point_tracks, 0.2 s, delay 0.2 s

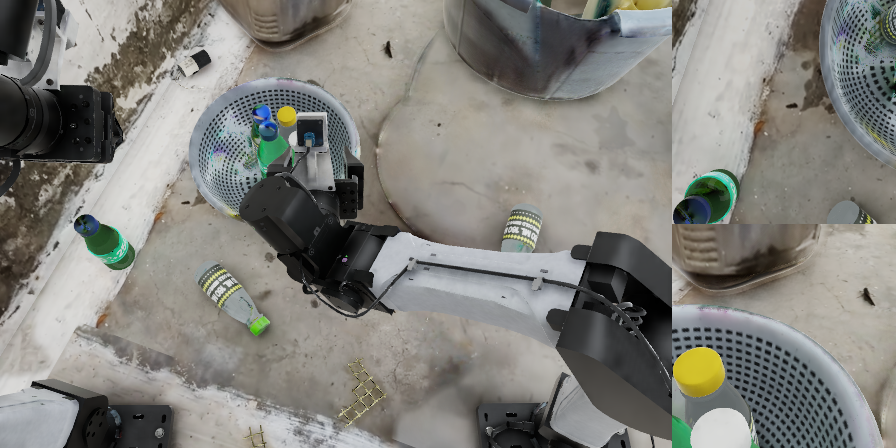R -25 -92 660, 0 -74 68, 100 -1 -1, 72. L -261 -94 512, -1 -6 100, 100 2 1, 59. Camera 742, 1 -41 -91
0: (315.3, 220.7, 0.578)
1: (283.5, 155.8, 0.660)
2: (352.0, 154.9, 0.659)
10: (11.4, 115.4, 0.392)
11: (124.0, 135.3, 0.513)
12: (47.6, 133.4, 0.512)

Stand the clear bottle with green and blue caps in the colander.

0: (374.6, 207.0, 0.567)
1: (337.8, 158.7, 0.667)
2: (405.7, 162.2, 0.666)
10: (11.1, 115.5, 0.392)
11: (124.4, 135.3, 0.513)
12: (47.2, 133.4, 0.512)
